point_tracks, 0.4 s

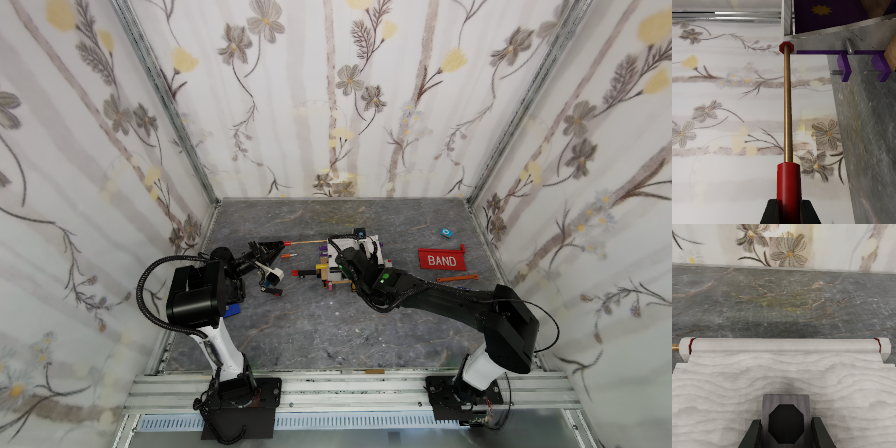R 62 91 846, -8 -34 94, 100 -7 6, 27. L -182 71 893, 82 -44 38, -1 64 77, 13. Camera 893, 1 -64 -77
0: (362.6, 273.3, 0.734)
1: (348.4, 254.1, 0.845)
2: (363.5, 252.9, 0.848)
10: (245.6, 264.1, 0.848)
11: (280.9, 248.8, 0.905)
12: (279.3, 242.8, 0.880)

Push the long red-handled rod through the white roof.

0: (362.6, 273.3, 0.734)
1: (350.6, 253.9, 0.845)
2: (361.3, 253.1, 0.847)
10: (250.6, 263.7, 0.848)
11: (285.4, 247.3, 0.901)
12: (284.5, 243.7, 0.886)
